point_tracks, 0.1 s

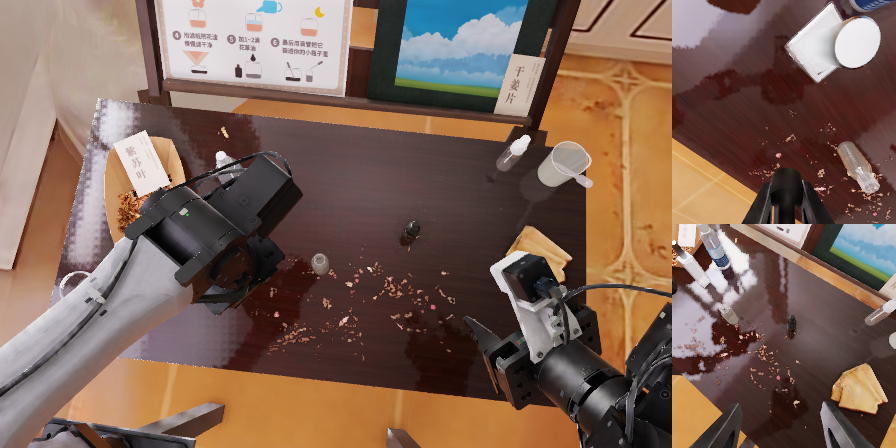R 171 92 547, -36 -39 85, 86 -49 14, 59. L -114 65 662, 1 23 97, 74 -66 14, 21. Camera 760, 0 -25 -97
0: (583.2, 384.6, 0.445)
1: (465.8, 330.0, 0.541)
2: (526.6, 291.7, 0.552)
10: (226.9, 259.9, 0.545)
11: (259.7, 264.0, 0.665)
12: (235.0, 285.6, 0.659)

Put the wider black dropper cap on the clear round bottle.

0: (582.7, 384.9, 0.445)
1: (465.1, 330.5, 0.541)
2: (526.7, 291.7, 0.552)
10: (256.5, 250.6, 0.532)
11: (279.0, 259.6, 0.652)
12: (261.7, 281.0, 0.645)
